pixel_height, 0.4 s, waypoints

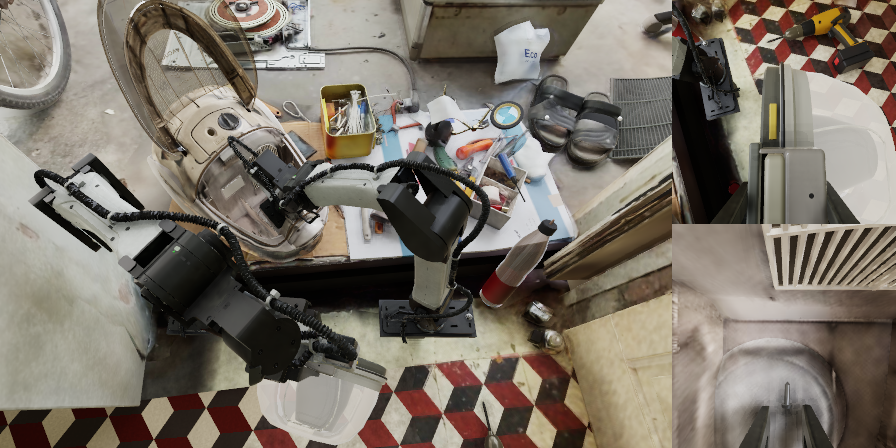R -119 785 437, -31 90 30, 70 0 72, 21. L -16 563 77, 57 80 -17, -28 -1 -96, 42. Camera 842, 2 89 46, 100 -2 0

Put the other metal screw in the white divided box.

R279210055500500501501 L316355279500500500481
